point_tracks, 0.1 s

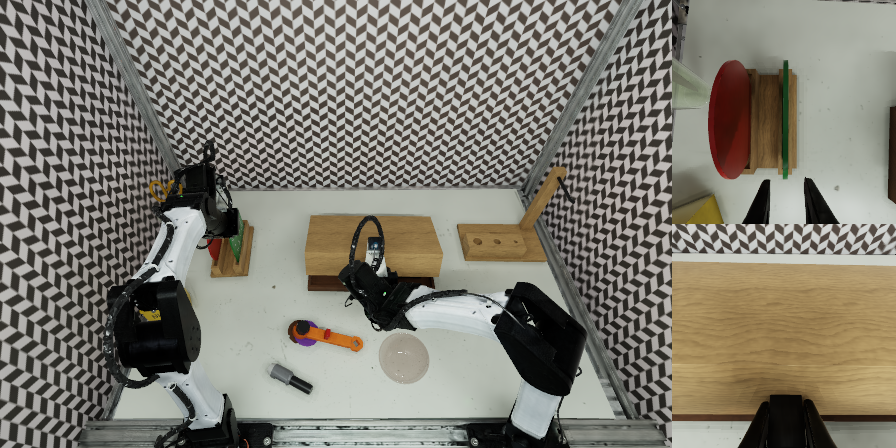R 93 116 896, 4 -29 96, 100 -3 -6, 22. L -277 12 904, -2 18 98, 100 -5 2, 25. Camera 879, -2 -63 -77
0: (376.2, 293.1, 0.781)
1: (364.7, 270.5, 0.897)
2: (381.6, 270.0, 0.895)
10: (210.8, 219.8, 0.786)
11: (235.3, 228.3, 0.905)
12: (217.6, 229.1, 0.904)

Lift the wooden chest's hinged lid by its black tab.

0: (378.0, 266.8, 0.763)
1: (366.9, 243.1, 0.875)
2: (382.2, 243.1, 0.873)
10: (210.9, 219.9, 0.786)
11: (235.4, 228.3, 0.905)
12: (217.6, 229.2, 0.904)
